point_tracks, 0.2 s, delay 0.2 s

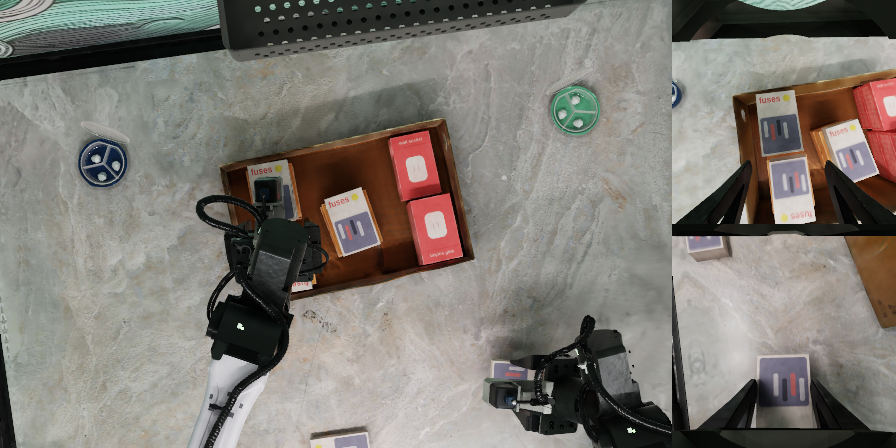R 260 228 1198, -53 -4 85, 8 -100 0, 56. L -80 4 1146, 2 -51 86, 100 -4 -5, 77. Camera 1273, 0 -4 -100
0: (582.1, 401.7, 1.096)
1: (515.1, 409.7, 1.198)
2: (519.3, 356.7, 1.198)
10: (270.0, 276.5, 1.043)
11: (313.3, 225.8, 1.143)
12: (242.8, 228.5, 1.148)

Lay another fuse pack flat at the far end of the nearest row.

0: (596.8, 423.2, 1.116)
1: (532.8, 436.9, 1.214)
2: (527.1, 393.2, 1.217)
10: (271.9, 249.2, 1.047)
11: (305.6, 192.3, 1.145)
12: (235.5, 205.4, 1.148)
